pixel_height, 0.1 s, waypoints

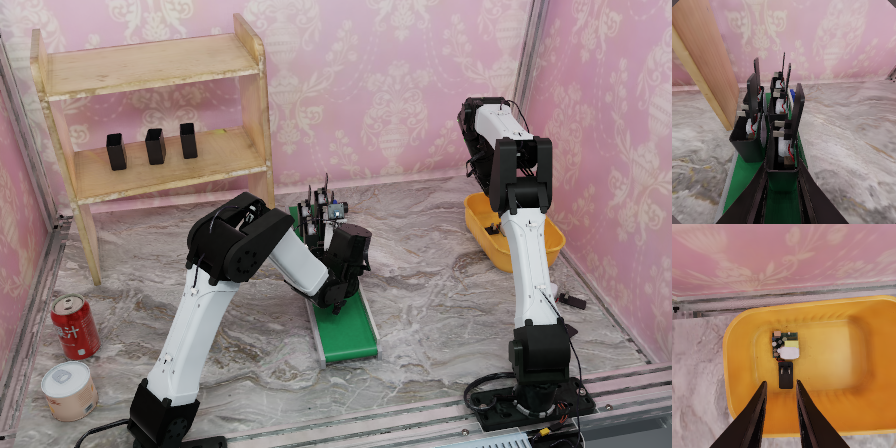R 376 754 1164, 42 90 11, 15 5 -99, 31. L -4 774 1008, -10 28 96, 99 1 10, 28. Camera 852, 0 58 81, 100 0 0

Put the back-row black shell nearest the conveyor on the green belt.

R500201087500500500533 L333246078500500500518
